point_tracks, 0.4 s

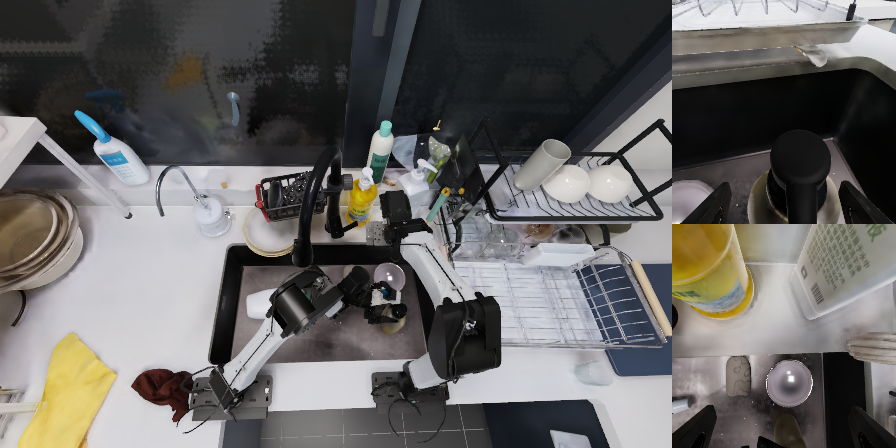R 159 27 871, 7 3 100, 100 -2 -7, 94. L 185 264 915, 91 32 24, -17 85 -49, 78. Camera 1079, 4 -50 -87
0: (394.2, 233.2, 0.752)
1: (369.8, 233.4, 0.875)
2: (408.3, 232.8, 0.867)
10: (360.8, 297.7, 0.886)
11: (393.7, 323.7, 0.891)
12: (396.1, 292.6, 0.939)

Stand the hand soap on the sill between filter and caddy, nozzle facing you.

0: (394.4, 233.1, 0.749)
1: (369.7, 233.0, 0.872)
2: (408.5, 232.4, 0.865)
10: (365.6, 301.0, 0.888)
11: (397.2, 328.3, 0.893)
12: (400.3, 297.4, 0.942)
